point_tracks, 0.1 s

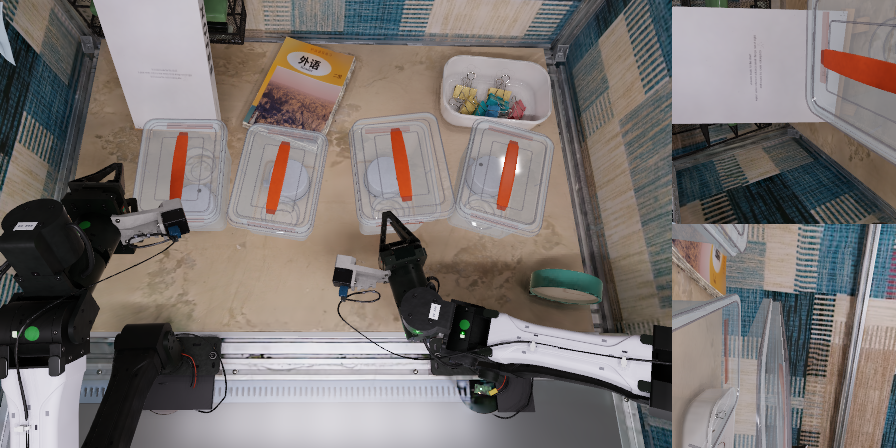R 87 -3 707, -25 -88 40, -7 -39 -92, 10. L -318 -54 632, -1 -68 73, -3 73 68, 62. Camera 877, 3 -29 -96
0: (410.7, 289.9, 0.659)
1: (387.6, 225.4, 0.720)
2: (388.4, 218.3, 0.693)
10: (89.9, 245.6, 0.544)
11: (131.4, 208.4, 0.660)
12: (114.0, 165.1, 0.604)

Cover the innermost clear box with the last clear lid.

0: (410.2, 285.3, 0.659)
1: (385.4, 218.7, 0.710)
2: (387.0, 214.2, 0.691)
10: (89.9, 245.6, 0.544)
11: (131.4, 208.4, 0.660)
12: (114.0, 165.0, 0.604)
